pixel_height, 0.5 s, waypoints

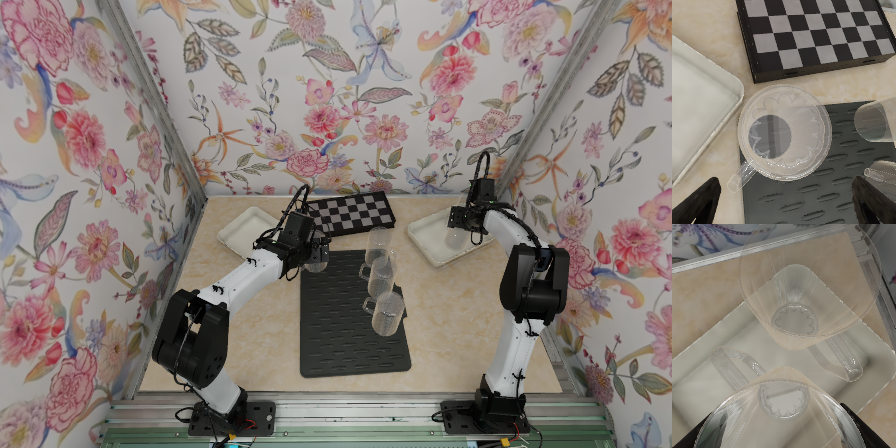R 423 791 659, 14 82 55, 96 1 -26, 73. L -72 754 525, 21 77 61, 98 -21 -7, 91. Camera 901, 0 77 64, 100 0 0

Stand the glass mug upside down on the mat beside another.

R468218148499499501459 L313247200509485429501
